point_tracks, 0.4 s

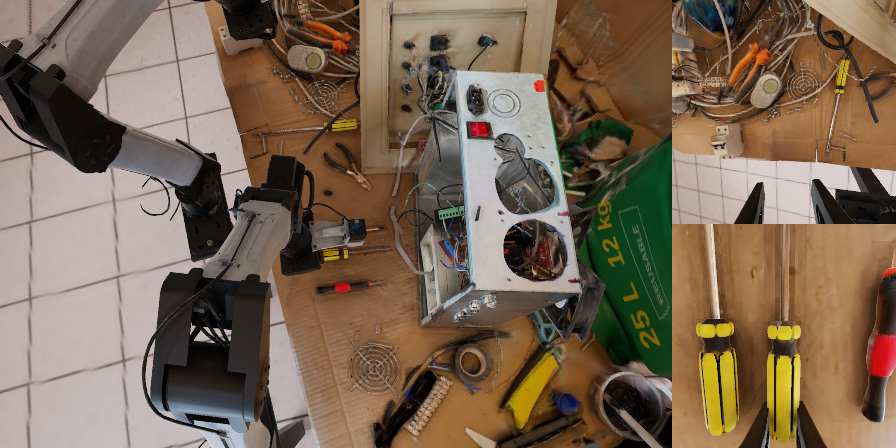R -39 57 832, 28 32 91, 13 92 -36, 19. L -111 -318 725, 23 1 97, 27 96 -7, 35. Camera 817, 0 -35 -94
0: (290.2, 236.3, 0.723)
1: (313.4, 245.5, 0.839)
2: (315.9, 265.8, 0.825)
10: (231.9, -15.6, 0.609)
11: (270.7, 39.7, 0.723)
12: (261.6, 7.6, 0.727)

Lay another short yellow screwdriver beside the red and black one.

0: (289.3, 236.7, 0.719)
1: (314.4, 250.3, 0.831)
2: (315.7, 260.8, 0.824)
10: (232.0, -15.7, 0.609)
11: (270.8, 39.5, 0.723)
12: (261.7, 7.5, 0.727)
